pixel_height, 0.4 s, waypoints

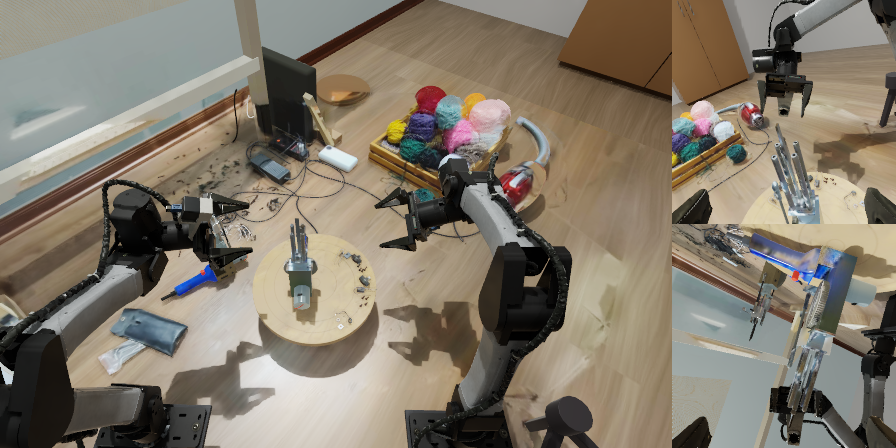R 124 615 492, -88 47 7, 9 31 -95, 92. L -160 537 417, 98 2 18, 17 24 -96, 93. Camera 838, 2 78 62, 100 -3 0

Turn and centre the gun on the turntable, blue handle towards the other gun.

R387232190497503482501 L254233266485498502501
